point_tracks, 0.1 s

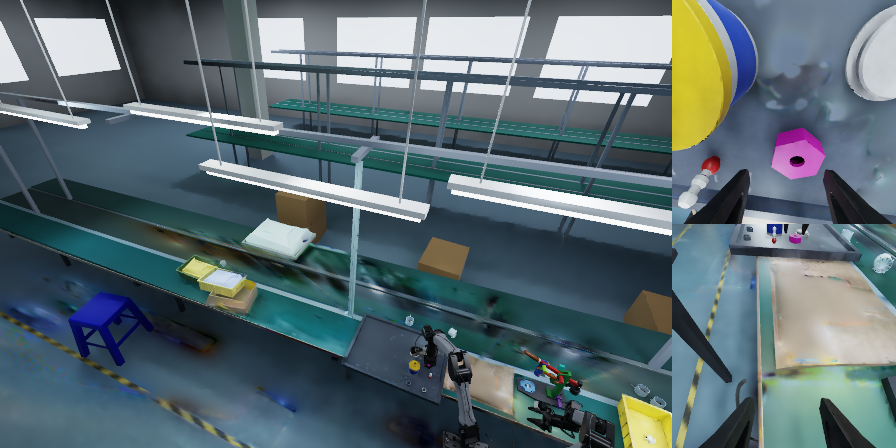R 990 969 1600, -70 14 70, 52 -58 64, 53. L 551 822 1867, 2 85 53, 26 -51 82, 60. Camera 1754, 0 -84 -54
0: (558.7, 421.3, 1.516)
1: (529.5, 421.2, 1.576)
2: (531.3, 407.4, 1.623)
10: (431.7, 349.4, 1.803)
11: (428.8, 356.4, 1.900)
12: (428.6, 368.2, 1.834)

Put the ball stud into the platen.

0: (558.7, 421.3, 1.516)
1: (529.5, 421.3, 1.576)
2: (531.3, 407.4, 1.623)
10: (431.3, 348.6, 1.759)
11: (428.1, 355.1, 1.856)
12: (430.2, 365.4, 1.805)
